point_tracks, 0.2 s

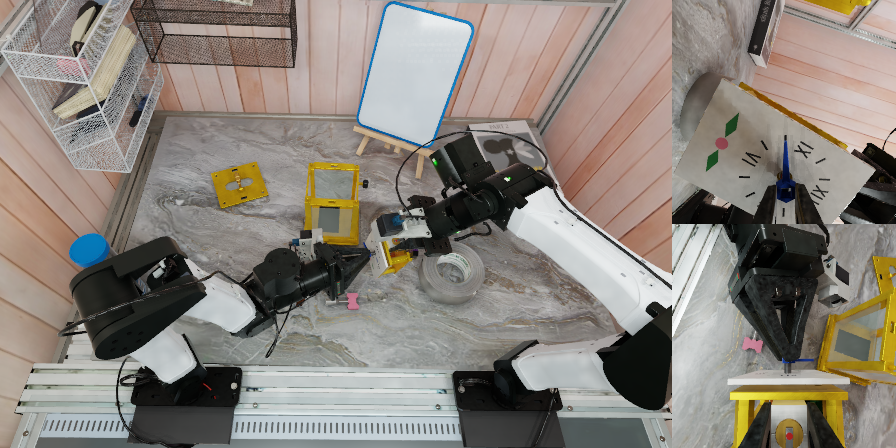R 105 32 726, -64 37 67, -23 -93 29, 20. L 53 61 773, 88 -34 34, -4 -76 -65, 12. Camera 839, 2 -54 -84
0: (449.4, 216.6, 0.645)
1: (397.2, 252.5, 0.720)
2: (391.1, 231.7, 0.732)
10: (307.3, 280.1, 0.732)
11: (363.5, 249.9, 0.763)
12: (363.4, 261.6, 0.784)

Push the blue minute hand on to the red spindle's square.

0: (449.4, 216.7, 0.645)
1: (395.8, 247.5, 0.723)
2: (392.7, 237.0, 0.729)
10: (308.5, 281.9, 0.732)
11: (364.1, 253.0, 0.768)
12: (364.1, 260.3, 0.781)
